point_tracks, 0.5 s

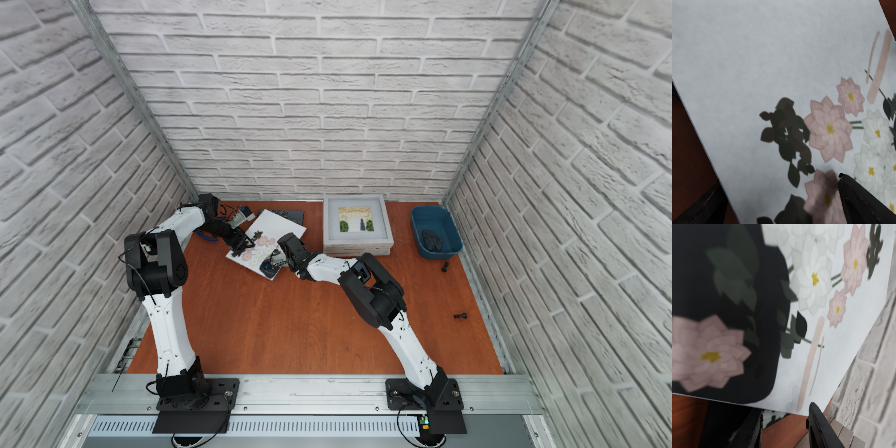R -171 100 905, -36 -14 92, -23 -95 -23, 33. L -347 61 921, 49 36 79, 65 46 -61, 76. Camera 802, 1 -63 -78
0: (298.0, 258.4, 0.794)
1: (293.3, 256.2, 0.911)
2: (289.6, 243.6, 0.899)
10: (220.3, 229.1, 0.826)
11: (252.7, 245.8, 0.892)
12: (242.4, 233.6, 0.950)

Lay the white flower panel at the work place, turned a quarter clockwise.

0: (296.3, 264.3, 0.742)
1: (293.5, 256.2, 0.860)
2: (292.3, 243.0, 0.845)
10: (222.7, 233.7, 0.803)
11: (253.4, 255.0, 0.856)
12: (246.6, 241.1, 0.922)
